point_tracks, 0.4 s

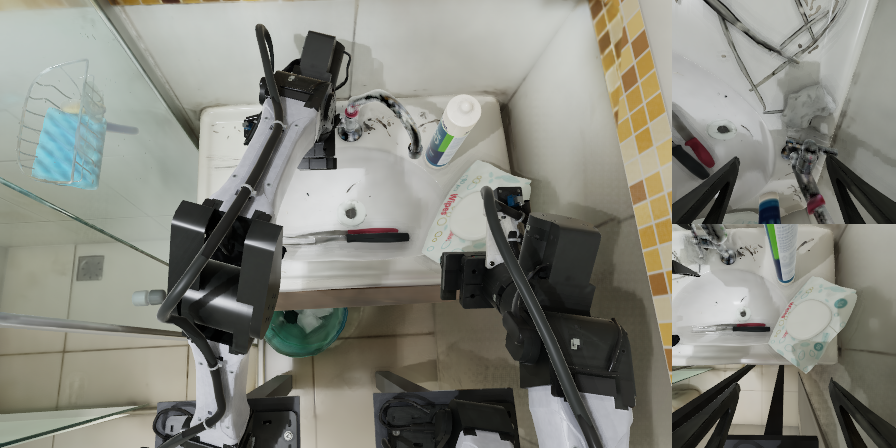R 198 50 615, -3 -24 97, 100 -3 3, 90. L -27 -156 781, 7 -3 100, -3 -100 -3, 88. Camera 769, 1 -26 -97
0: (515.5, 294.3, 0.499)
1: (439.1, 261.8, 0.614)
2: (517.7, 258.9, 0.617)
10: (312.4, 121.7, 0.661)
11: (319.6, 104.4, 0.779)
12: (321.6, 166.0, 0.783)

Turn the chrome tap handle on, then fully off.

0: (515.6, 294.4, 0.499)
1: (439.4, 261.9, 0.614)
2: (517.7, 259.0, 0.617)
10: (312.7, 122.3, 0.664)
11: (319.4, 104.8, 0.782)
12: (321.4, 166.3, 0.785)
